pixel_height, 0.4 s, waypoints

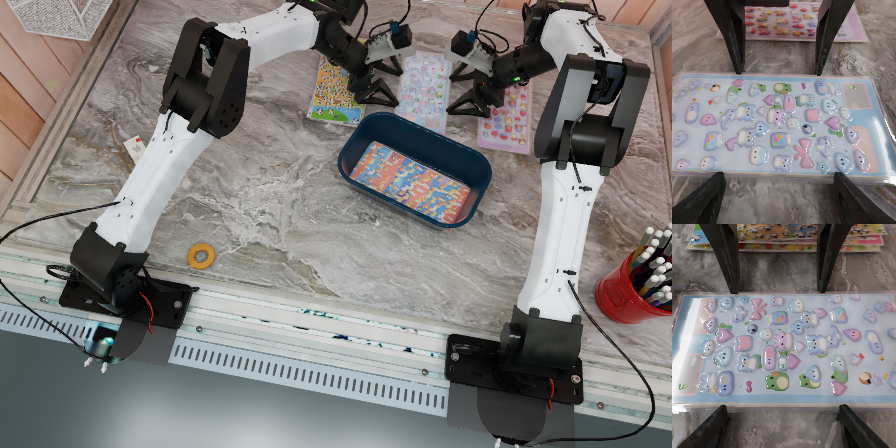R 234 711 615, -70 70 13, 19 0 98, 79. L 118 711 632, 80 59 -15, -16 -2 -99, 78. Camera 725, 0 91 42, 100 0 0

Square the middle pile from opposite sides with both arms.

R472079066496504500501 L386072058501502500501
